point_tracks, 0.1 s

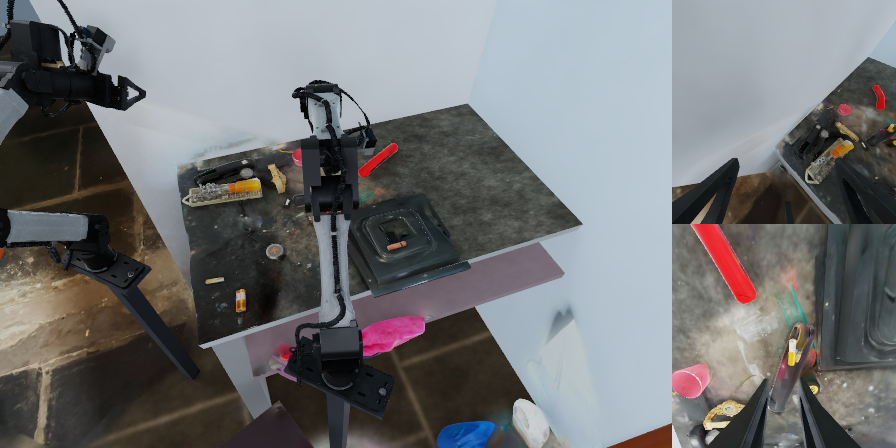R 4 -128 1024, 19 54 82, 32 75 -57, 30. L -475 -303 888, 37 -24 90, 90 32 -29, 94. Camera 806, 0 -63 -77
0: (327.7, 141.3, 0.925)
1: (334.4, 167.8, 1.038)
2: (340.6, 181.0, 1.009)
10: (72.1, 84.6, 0.780)
11: (143.4, 94.5, 0.871)
12: (105.4, 83.2, 0.904)

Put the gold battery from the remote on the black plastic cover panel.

0: (328.5, 143.8, 0.927)
1: (334.0, 172.1, 1.038)
2: (340.1, 184.8, 1.008)
10: (72.1, 84.5, 0.780)
11: (143.4, 94.5, 0.871)
12: (105.4, 83.2, 0.904)
